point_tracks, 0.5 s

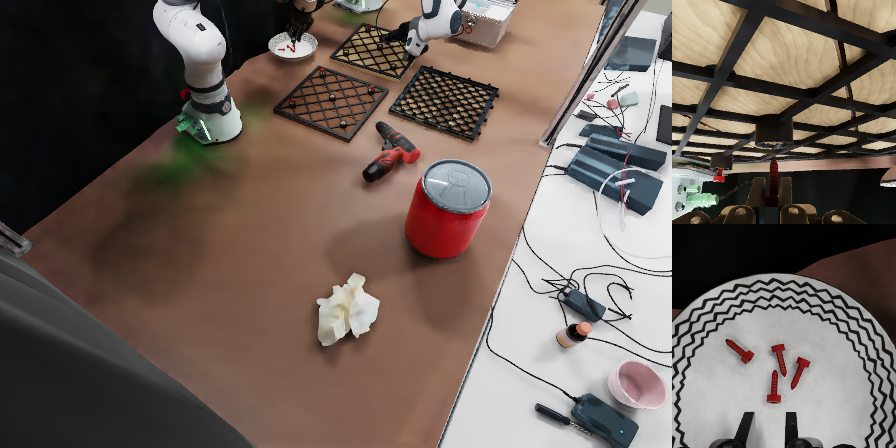R -162 -749 1463, -26 27 93, 74 -56 38, 21. L 192 -762 1476, -61 -24 75, -71 58 -40, 11. Camera 859, 0 -56 -83
0: (301.3, 15.5, 1.352)
1: (292.2, 41.3, 1.455)
2: (300.1, 37.6, 1.470)
10: (405.0, 33.2, 1.386)
11: (380.3, 39.3, 1.470)
12: (385.3, 36.5, 1.482)

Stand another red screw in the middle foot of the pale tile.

0: (297.7, 24.8, 1.396)
1: (289.2, 49.2, 1.500)
2: (297.2, 45.5, 1.516)
10: (404.5, 36.5, 1.397)
11: (380.9, 41.9, 1.483)
12: (384.1, 40.1, 1.491)
